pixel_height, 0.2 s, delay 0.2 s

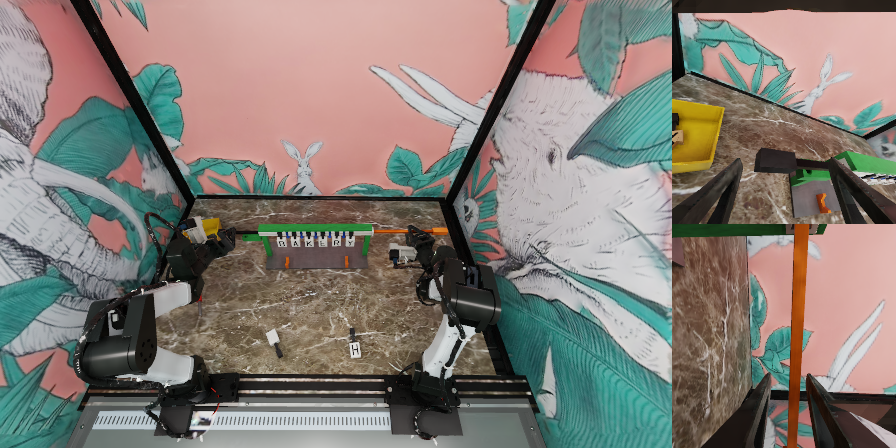R 264 742 570, -32 3 95, 1 -100 4, 38. L -361 722 539, 20 23 95, 86 -50 -6, 90. Camera 897, 1 78 63, 100 -1 0

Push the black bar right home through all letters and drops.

R412230160503502499499 L226231176500502501501
